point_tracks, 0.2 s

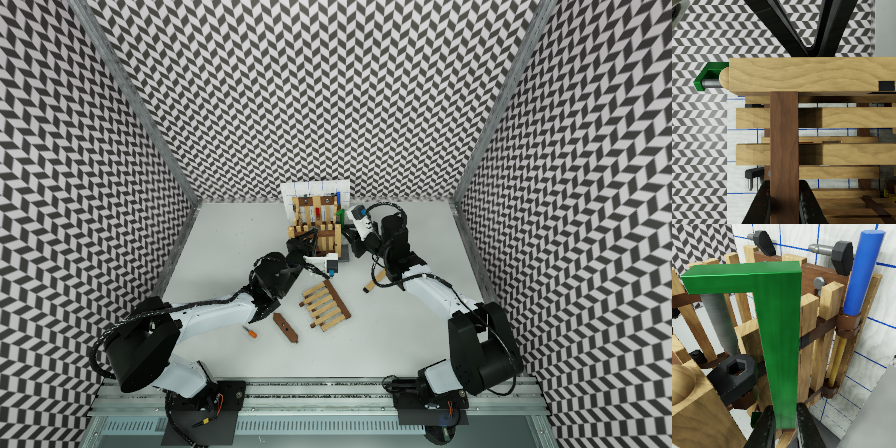R 26 17 824, -72 -33 61, 67 -57 47, 12. L -62 29 788, 45 -70 56, 1 63 78, 14. Camera 887, -1 -63 -77
0: (376.9, 244.7, 0.751)
1: (341.2, 232.6, 0.816)
2: (348.1, 226.5, 0.831)
10: (292.2, 266.8, 0.721)
11: (314.9, 237.6, 0.801)
12: (314.1, 230.5, 0.775)

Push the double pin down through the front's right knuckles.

0: (376.7, 245.6, 0.754)
1: (342.5, 232.4, 0.823)
2: (346.8, 228.6, 0.832)
10: (292.2, 266.8, 0.721)
11: (314.7, 236.2, 0.796)
12: (314.3, 232.0, 0.780)
